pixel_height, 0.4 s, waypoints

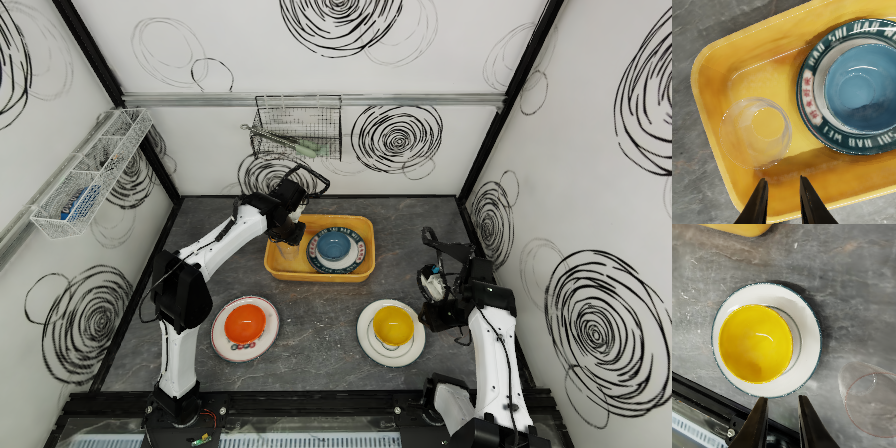R 233 735 316, -30 91 28, 92 21 32, 25. L -131 726 563, 7 92 39, 94 7 -34, 22. Camera 883, 0 76 65, 100 -1 0

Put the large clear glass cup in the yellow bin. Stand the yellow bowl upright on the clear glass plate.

R426317151499499501501 L290235172503500498501
